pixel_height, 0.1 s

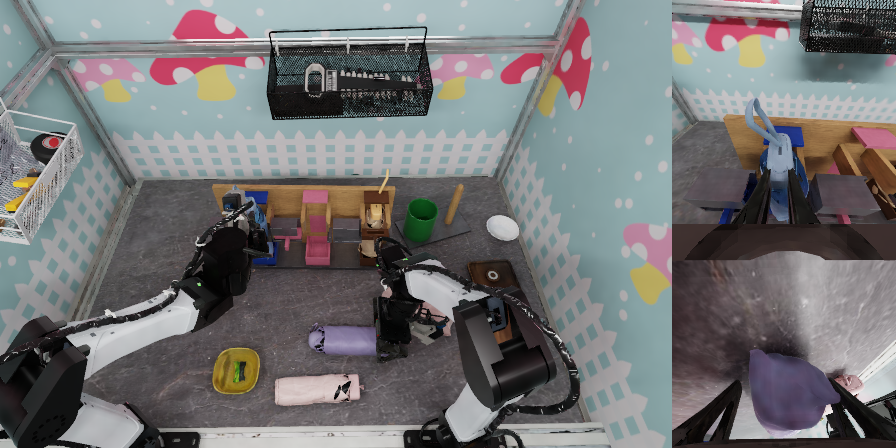R 97 853 328, -27 94 -20, -2 -21 -98, 91. L -191 651 525, 0 17 98, 100 -4 1, 16. Camera 882, 0 79 61, 100 0 0

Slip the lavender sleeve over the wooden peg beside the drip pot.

R380340029500500500501 L251223200490502503484
